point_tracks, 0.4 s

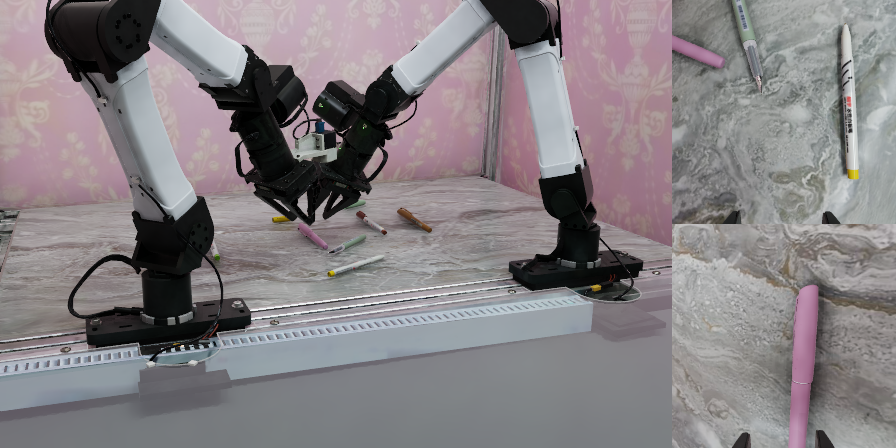R -30 -25 1309, -48 75 44, 84 26 48, 28. L -56 -14 1141, 34 75 56, 70 20 -69, 35. Camera 376, 0 -96 -26
0: (352.7, 156.2, 1.256)
1: (307.9, 206.3, 1.297)
2: (330.7, 213.5, 1.320)
10: (269.7, 152.3, 1.074)
11: (311.8, 218.3, 1.122)
12: (288.2, 211.5, 1.160)

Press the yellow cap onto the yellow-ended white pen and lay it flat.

0: (344.5, 135.5, 1.284)
1: (298.4, 186.3, 1.310)
2: (317.4, 191.0, 1.345)
10: (314.2, 158.7, 1.066)
11: (355.4, 225.1, 1.113)
12: (329.5, 218.7, 1.152)
